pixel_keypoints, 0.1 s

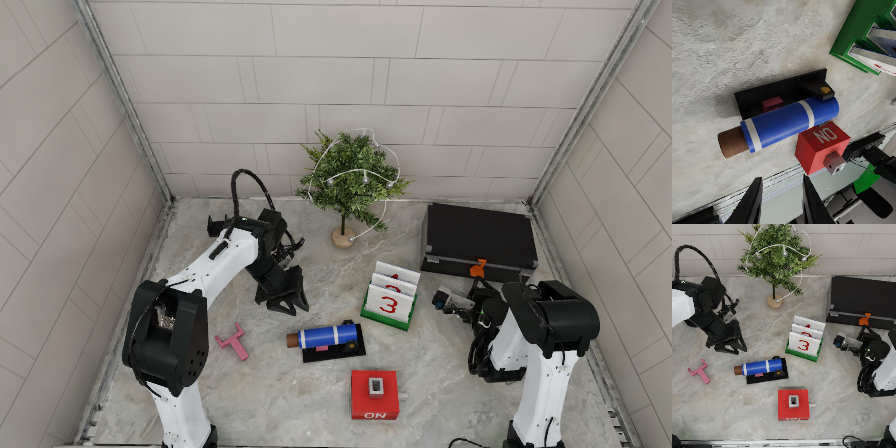R 361 156 1011, 15 -58 80, -10 80 59, 36. L -82 186 872, 45 69 56, 89 -34 -29, 30. Camera 922, 1 -65 -76

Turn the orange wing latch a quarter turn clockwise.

R648645496645576492638602498 L434575500474620499453631501
